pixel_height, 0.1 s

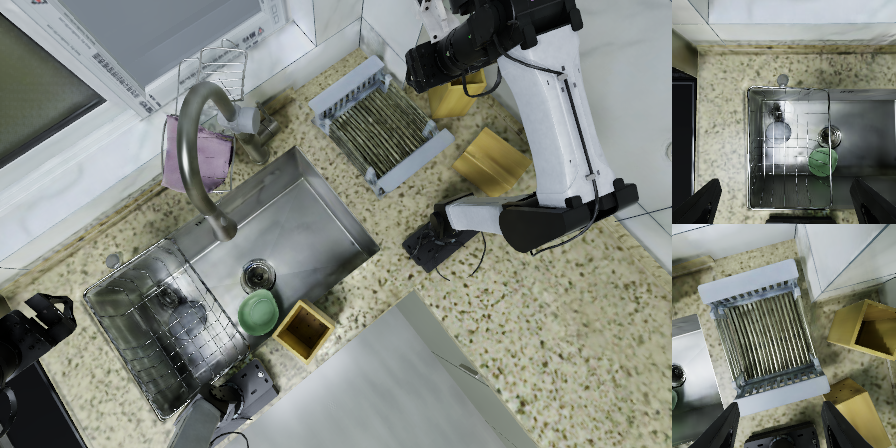R 160 525 382, -17 92 35, 92 2 40, 61. L -437 504 -44, -28 89 36, 79 1 61, 95. Camera 822, 0 98 20, 100 0 0

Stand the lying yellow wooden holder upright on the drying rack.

R442085283492528499489
